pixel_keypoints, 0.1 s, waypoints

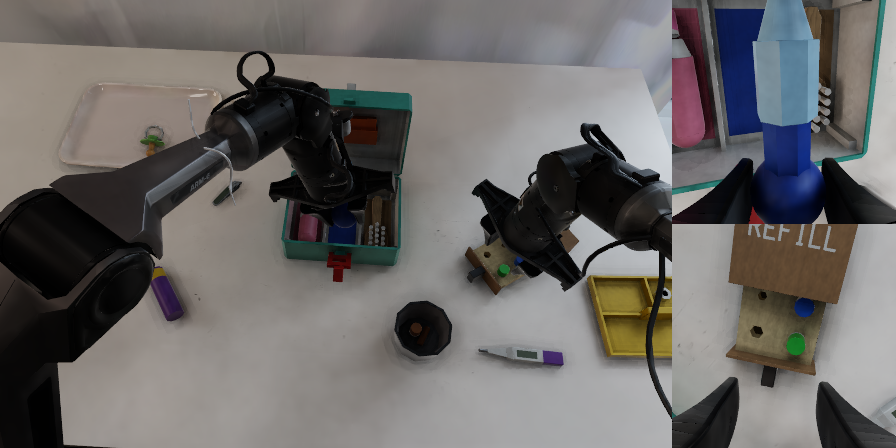R 235 38 670, 1 39 92, 59 74 -32, 45. L 12 -14 688, 27 50 82, 96 -6 -28, 37. Camera 693, 1 -50 -87

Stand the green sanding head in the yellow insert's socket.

R706484522659516517692574508 L483408501515486507502488492
